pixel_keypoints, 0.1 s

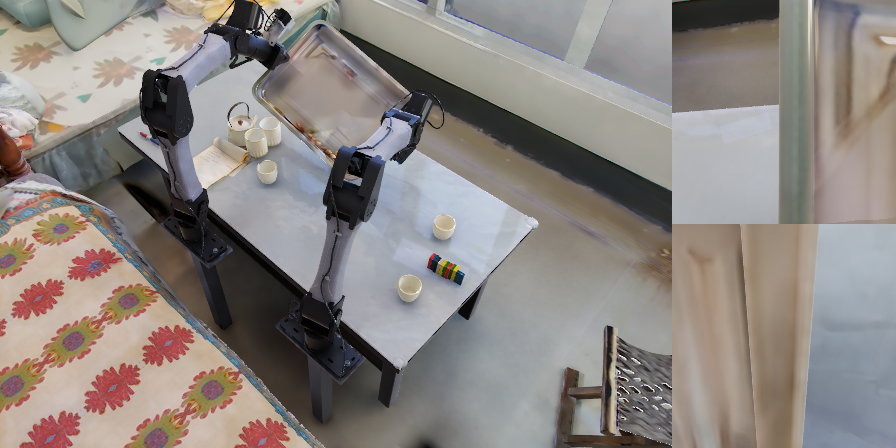R 130 -206 1392, -21 0 98, 73 67 15, 10. L -143 -463 1435, 54 -8 84, 69 61 -39, 10. Camera 1106, 0 -64 -77

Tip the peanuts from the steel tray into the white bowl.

R565360522547357518552365519 L423207486454217487449210483
